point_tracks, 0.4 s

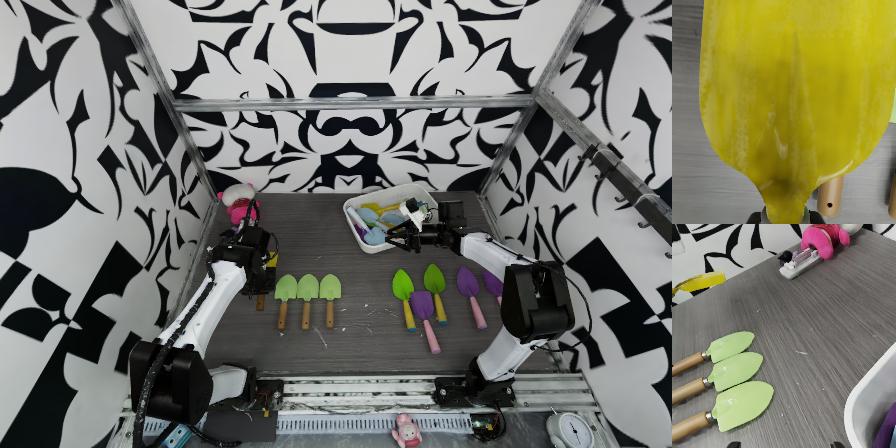R 165 36 861, -93 4 37, 30 -48 82, 41. L -212 183 814, -4 45 89, 100 -3 6, 21. Camera 884, 0 -63 -78
0: (432.1, 234.6, 0.817)
1: (388.9, 241.1, 0.836)
2: (391.8, 230.8, 0.886)
10: (252.8, 275.8, 0.707)
11: (269.3, 287.6, 0.815)
12: (254.7, 288.2, 0.813)

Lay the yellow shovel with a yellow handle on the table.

0: (437.5, 221.6, 0.846)
1: (398.5, 233.1, 0.903)
2: (401.5, 217.0, 0.932)
10: (254.7, 288.9, 0.762)
11: (259.2, 301.4, 0.865)
12: (252.4, 300.9, 0.861)
